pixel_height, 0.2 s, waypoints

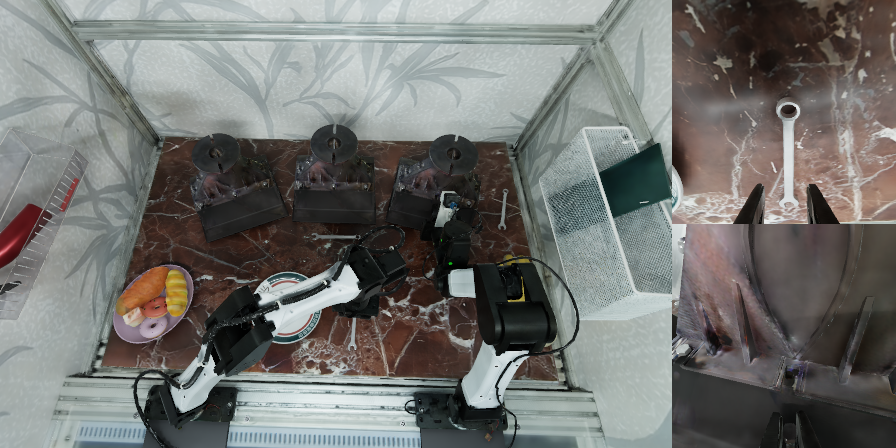R 265 860 451, 3 33 94, 100 2 -4, 10. L 36 881 181, -2 99 -12, 99 0 -12, 27. Camera 927, -1 90 43, 100 1 0

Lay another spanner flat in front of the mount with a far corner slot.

R438200099512497500490 L355316042493499501501
